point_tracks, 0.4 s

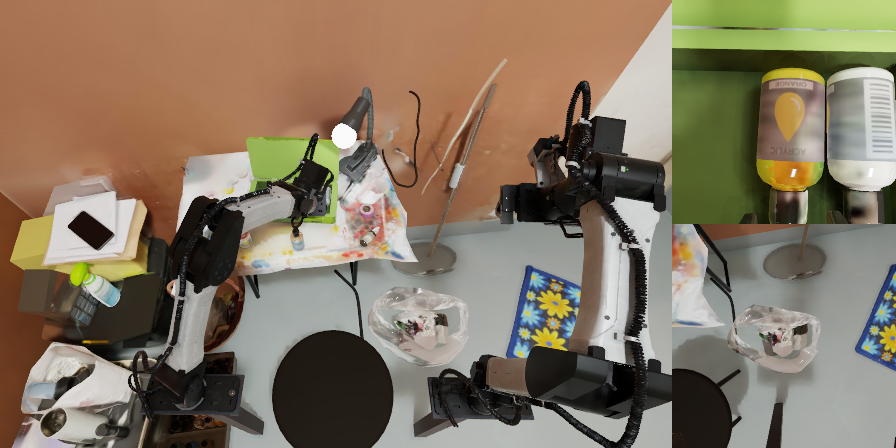R 359 -24 673, 3 12 99, 100 4 -4, 94. L -75 -58 1027, 3 -4 100, 100 3 -3, 31. Camera 855, -2 -57 -82
0: (563.6, 199.5, 0.554)
1: (494.8, 210.1, 0.675)
2: (556.1, 212.3, 0.671)
10: (305.1, 203.0, 0.907)
11: (318.9, 204.1, 1.026)
12: (301.4, 203.7, 1.028)

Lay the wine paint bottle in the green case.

0: (563.6, 199.6, 0.554)
1: (494.8, 210.1, 0.675)
2: (556.1, 212.4, 0.671)
10: (274.8, 182.8, 0.820)
11: (295.5, 191.2, 0.937)
12: (277.0, 195.4, 0.940)
